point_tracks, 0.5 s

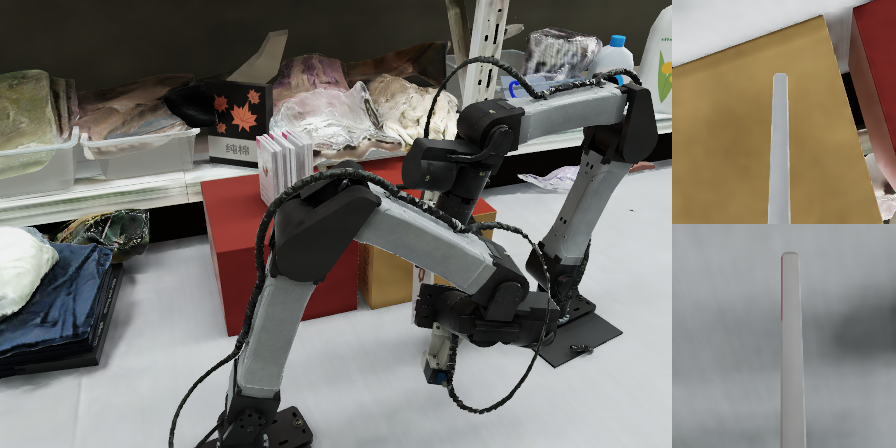R 156 64 882, -25 82 52, 96 17 21, 36. L 153 123 861, -20 -3 98, -96 -17 -20, 5. Camera 687, 0 -86 -52
0: (456.3, 201.9, 0.820)
1: (414.0, 259.7, 0.876)
2: (445.2, 264.8, 0.888)
10: (461.8, 314.3, 0.744)
11: (422.8, 298.5, 0.859)
12: (436.8, 300.6, 0.864)

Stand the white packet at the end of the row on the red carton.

0: (457.0, 201.4, 0.820)
1: (424.7, 261.0, 0.880)
2: (435.8, 262.9, 0.884)
10: (461.7, 314.2, 0.744)
11: (423.9, 298.7, 0.860)
12: (435.2, 300.3, 0.864)
